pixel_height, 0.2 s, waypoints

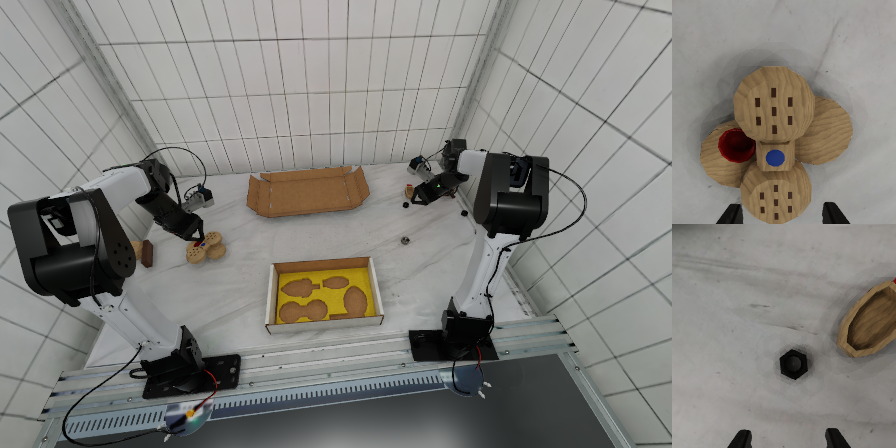R 279 606 649, -34 86 38, 79 4 62, 37. L -403 580 466, 10 98 17, 89 -2 -45, 39. Camera 675, 0 75 66, 100 0 0

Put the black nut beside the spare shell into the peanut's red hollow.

R417197067503500498501 L193235097500497502499
